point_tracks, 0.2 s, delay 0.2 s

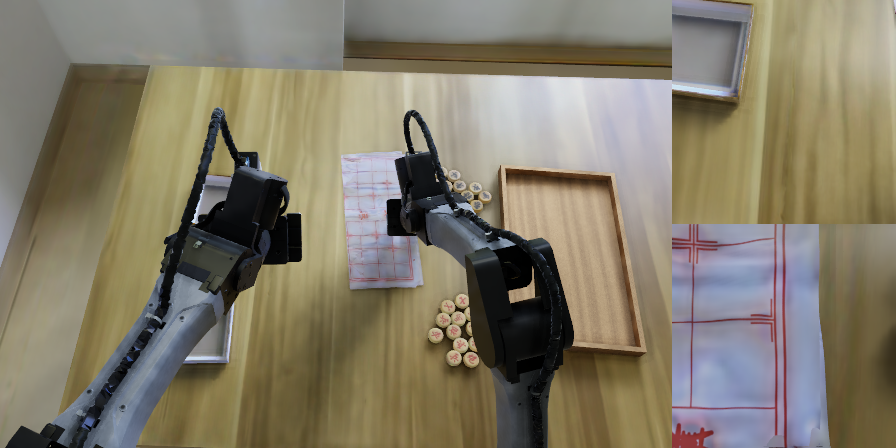R 137 -13 1096, -2 -1 100, 100 -3 2, 36. L -115 8 843, -2 -16 99, 100 -2 2, 93. Camera 959, 0 -50 -87
0: (419.4, 216.9, 0.976)
1: (393.9, 217.6, 1.095)
2: (423.5, 216.9, 1.096)
10: (245.2, 246.1, 0.724)
11: (295.4, 228.8, 0.844)
12: (217.3, 230.1, 0.842)

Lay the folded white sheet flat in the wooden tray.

0: (419.4, 219.6, 0.979)
1: (403.5, 221.0, 1.099)
2: (414.1, 220.6, 1.099)
10: (245.2, 246.1, 0.724)
11: (295.5, 228.7, 0.844)
12: (217.0, 230.1, 0.842)
